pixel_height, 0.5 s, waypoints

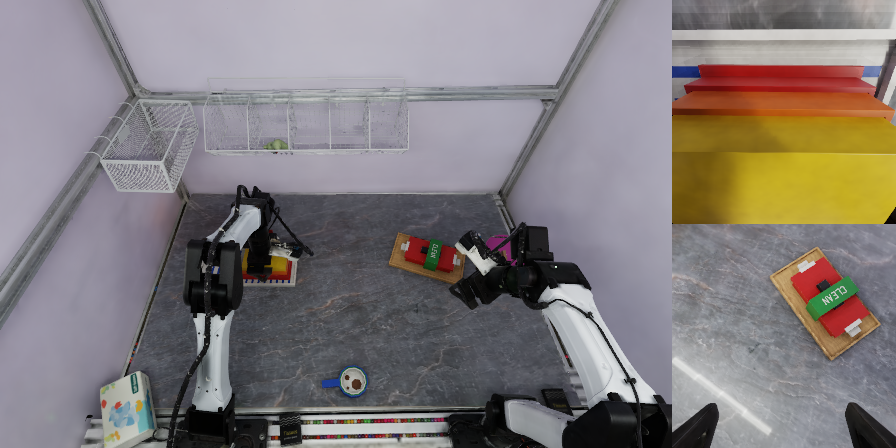R 320 707 413, -33 82 47, 81 -1 58, 91. L -204 863 554, -1 100 0, -1 0 -100, 92. Camera 894, 1 77 64, 100 -1 0

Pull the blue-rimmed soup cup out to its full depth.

R428308154494464488467 L261248114500500500501
